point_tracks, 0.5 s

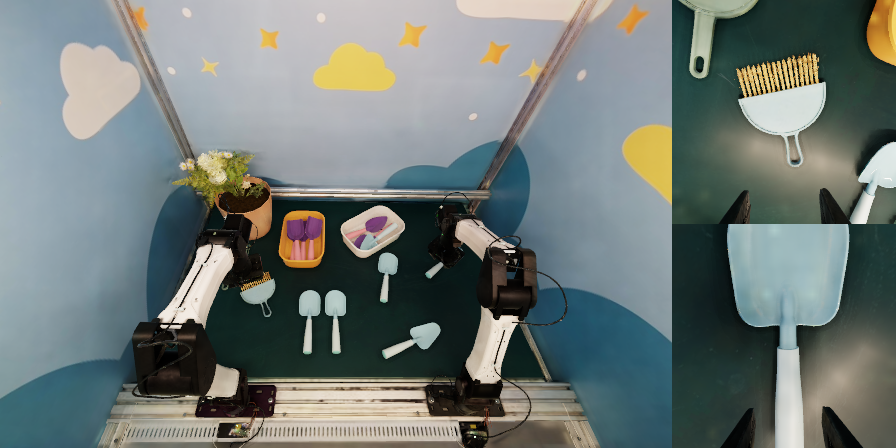R 381 135 983, 12 56 82, 64 59 -49, 44. L -257 164 805, -4 50 87, 95 -25 18, 43. Camera 872, 3 -65 -76
0: (448.3, 244.9, 0.885)
1: (433.9, 255.5, 0.999)
2: (448.6, 267.1, 0.967)
10: (238.3, 264.2, 0.701)
11: (260.0, 276.2, 0.811)
12: (238.6, 282.3, 0.799)

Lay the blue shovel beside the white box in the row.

0: (446.6, 249.3, 0.902)
1: (432.6, 259.2, 1.017)
2: (446.9, 270.7, 0.985)
10: (238.2, 264.3, 0.701)
11: (260.2, 276.0, 0.811)
12: (238.3, 282.2, 0.799)
